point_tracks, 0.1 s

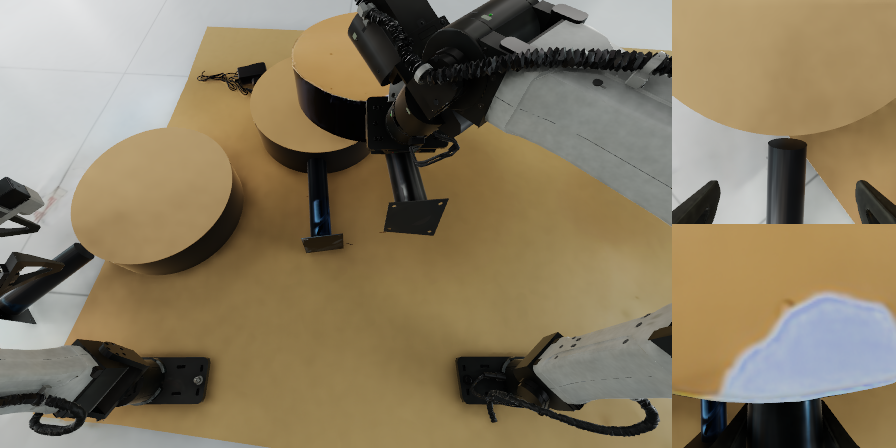R 89 -134 461, -1 -8 100, 100 -3 1, 40. L -486 38 492, 33 10 94, 70 64 -31, 93. Camera 572, -1 -41 -91
0: (415.0, 115.2, 0.342)
1: (374.5, 137.7, 0.461)
2: (413.3, 136.6, 0.461)
10: (-77.2, 244.6, 0.380)
11: (55.4, 270.7, 0.475)
12: (28.3, 224.7, 0.510)

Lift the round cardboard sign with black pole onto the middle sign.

0: (384.2, 90.1, 0.350)
1: (370.9, 103.8, 0.466)
2: (383.8, 104.1, 0.465)
10: (-77.1, 244.6, 0.380)
11: (55.5, 270.7, 0.475)
12: (28.3, 224.6, 0.510)
